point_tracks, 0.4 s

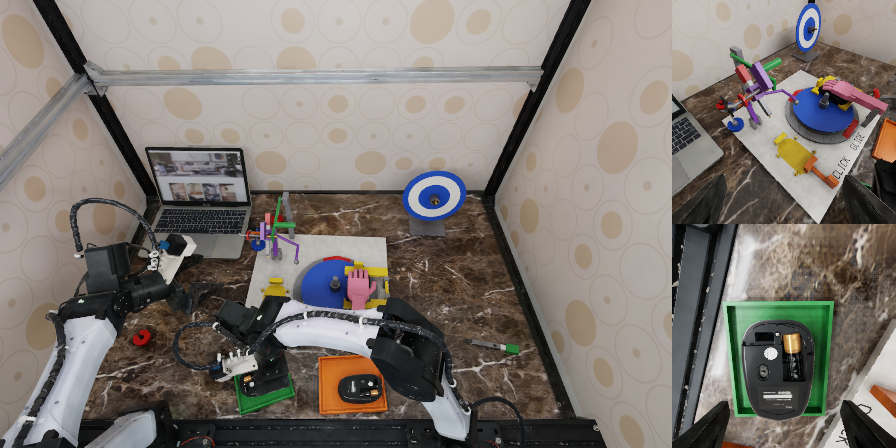R -154 322 789, -17 67 73, -32 -73 60, 84. L -278 105 765, 69 -16 70, 64 58 -50, 90. Camera 879, 0 -65 -76
0: (267.9, 346.8, 0.702)
1: (271.3, 393.2, 0.758)
2: (261.5, 347.3, 0.820)
10: (146.6, 289.0, 0.681)
11: (218.5, 289.9, 0.737)
12: (195.0, 256.9, 0.792)

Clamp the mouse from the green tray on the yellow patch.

0: (272.8, 350.5, 0.717)
1: (274.7, 397.4, 0.769)
2: (265.3, 351.8, 0.834)
10: (146.0, 290.4, 0.677)
11: (218.4, 291.4, 0.733)
12: (195.0, 257.5, 0.788)
